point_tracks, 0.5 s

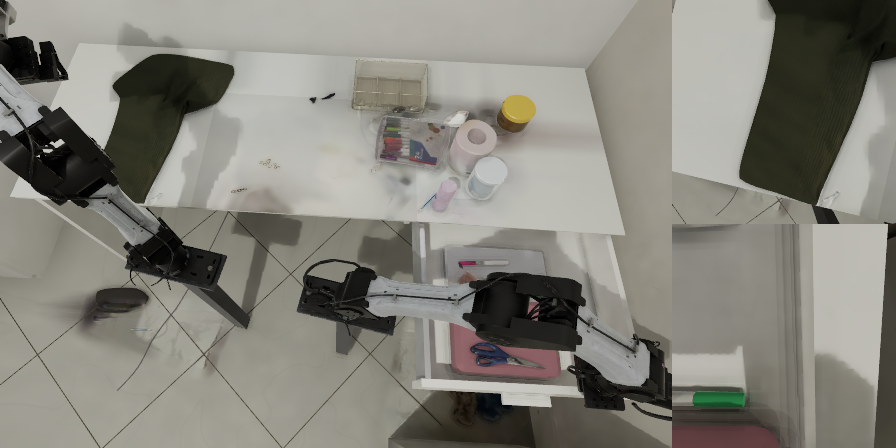R 516 328 836, 20 40 90, -8 92 -39, 0. L -546 -264 731, -7 -3 100, 98 -17 7, 95. Camera 877, 0 -41 -91
0: (608.3, 379.0, 0.728)
1: (583.9, 377.0, 0.840)
2: (585.4, 387.3, 0.832)
10: (-17.6, 51.9, 0.611)
11: (67.9, 73.9, 0.735)
12: (2.5, 82.8, 0.727)

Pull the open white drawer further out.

0: (606.5, 397.4, 0.721)
1: (578.8, 393.0, 0.834)
2: (580.6, 403.5, 0.826)
10: (-17.5, 52.0, 0.611)
11: (67.9, 73.9, 0.735)
12: (2.5, 82.7, 0.727)
